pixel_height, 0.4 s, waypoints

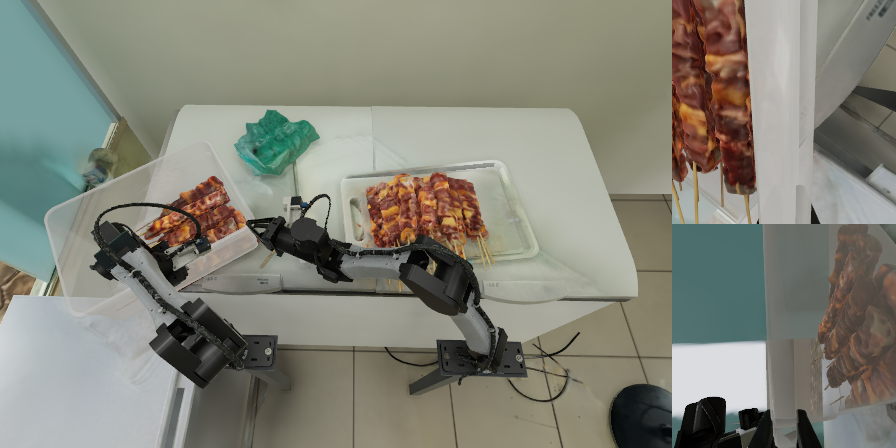R -217 793 424, -89 10 44, 11 99 -2, 15. L -385 835 333, 10 93 34, 50 25 -83, 10. Camera 973, -1 88 47, 100 2 0

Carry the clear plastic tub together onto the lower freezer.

R252223192505500504485 L176254158519505512490
